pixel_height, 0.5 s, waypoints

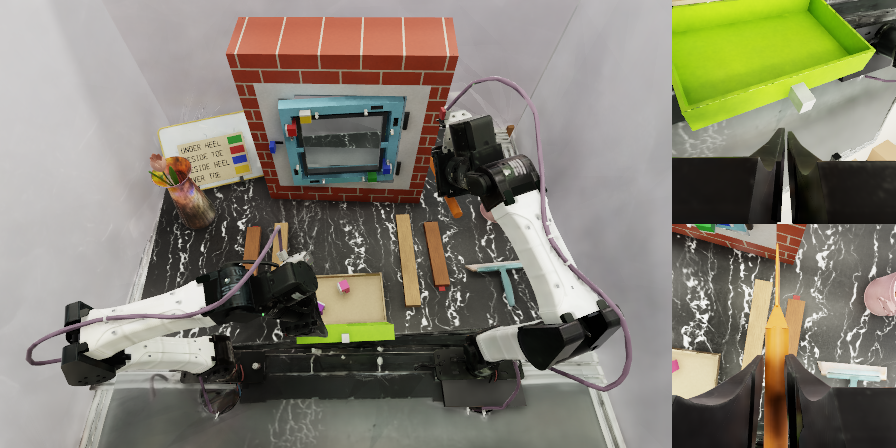R 209 655 498, -10 71 70, 98 -4 18, 18. L -56 766 217, 49 85 16, 86 -51 4, 0. Camera 964, -3 85 52, 100 4 0

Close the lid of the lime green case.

R462182304493492468482
